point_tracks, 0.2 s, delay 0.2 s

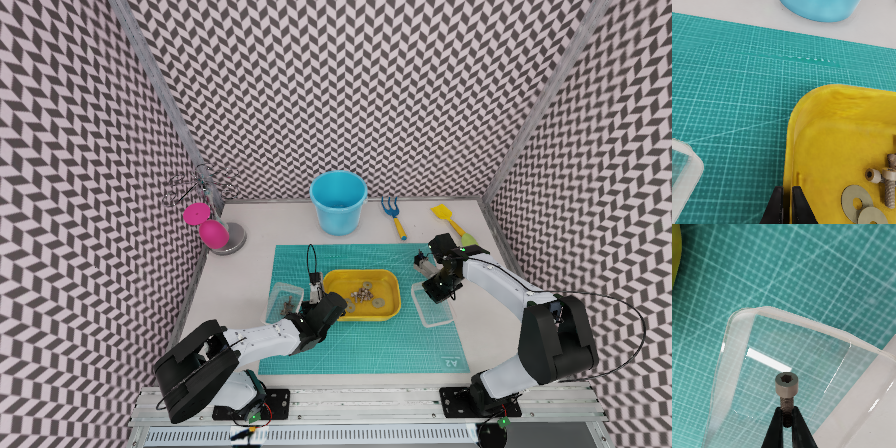R 305 225 861, -5 59 81, 87 -38 33, 7. L -41 229 868, 6 -22 97, 99 -15 -9, 7. Camera 882, -2 -63 -78
0: (447.4, 279.6, 0.764)
1: (429.6, 297.7, 0.856)
2: (436.1, 293.7, 0.865)
10: (318.8, 317.4, 0.751)
11: (327.4, 295.8, 0.867)
12: (319.0, 296.9, 0.869)

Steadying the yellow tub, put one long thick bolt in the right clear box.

0: (445.7, 281.5, 0.779)
1: (428.6, 296.3, 0.878)
2: (434.2, 293.3, 0.884)
10: (318.8, 317.5, 0.751)
11: (326.6, 296.0, 0.867)
12: (319.8, 296.8, 0.869)
